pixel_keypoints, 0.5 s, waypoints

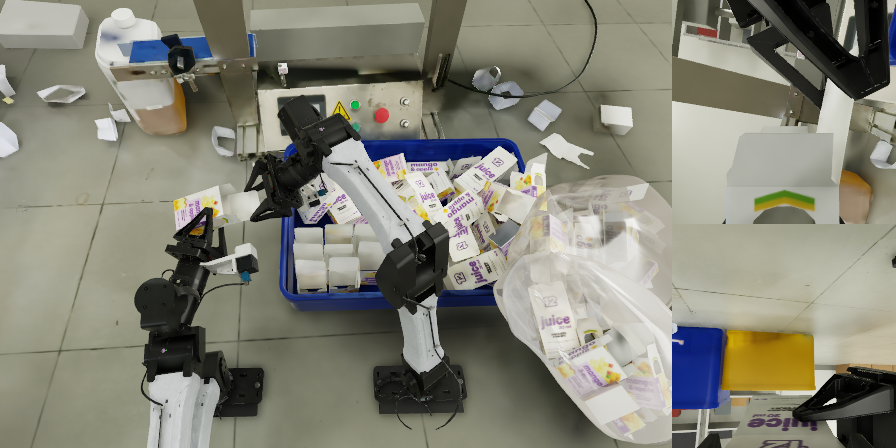R -163 -40 714, -78 48 40, 29 84 -45, 64. L -232 -9 681, 20 -90 38, 15 42 90, 43. Camera 875, 2 -49 -87

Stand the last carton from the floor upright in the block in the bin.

R462422499414448497421495500 L355584499388507517365475479
